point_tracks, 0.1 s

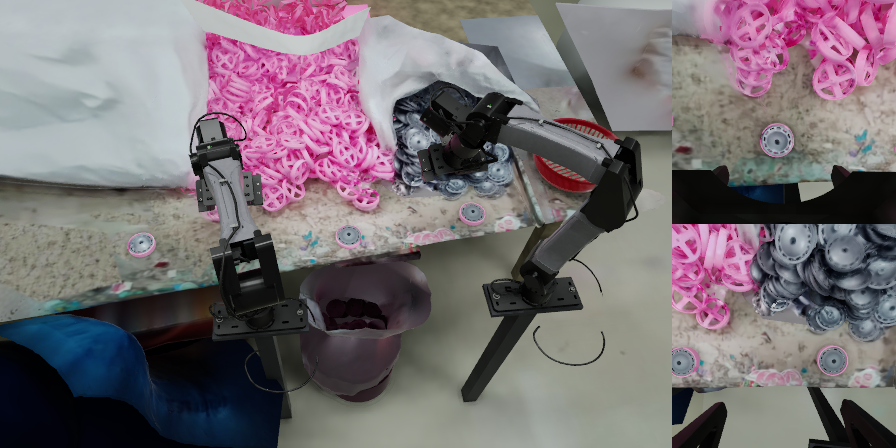R 241 -119 1156, -7 24 97, 98 -19 12, 92. L -226 -50 1151, -6 26 96, 99 -12 9, 88. Camera 1064, 0 -58 -81
0: (461.1, 149.8, 1.040)
1: (420.5, 174.8, 1.150)
2: (468.6, 166.0, 1.163)
10: (225.6, 182.6, 1.035)
11: (258.1, 198.5, 1.156)
12: (208.9, 204.0, 1.146)

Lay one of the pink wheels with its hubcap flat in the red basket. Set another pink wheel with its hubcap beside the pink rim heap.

0: (446.6, 155.8, 1.047)
1: (408.2, 178.1, 1.159)
2: (456.8, 170.9, 1.169)
10: (226.2, 189.8, 1.043)
11: (257.3, 203.3, 1.165)
12: (208.7, 210.1, 1.153)
